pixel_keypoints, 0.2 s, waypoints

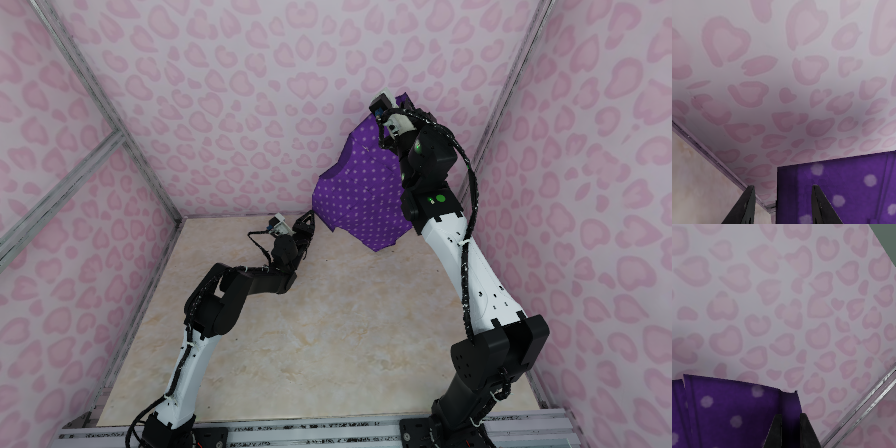R 149 -252 593, -1 -91 41, 70 -30 -65, 11. L -87 -26 947, 30 -79 53, 19 -50 -84, 35. Camera 832, -2 -67 -74

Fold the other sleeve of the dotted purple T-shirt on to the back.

R577392500566328493574320505 L465529504478478500475493508
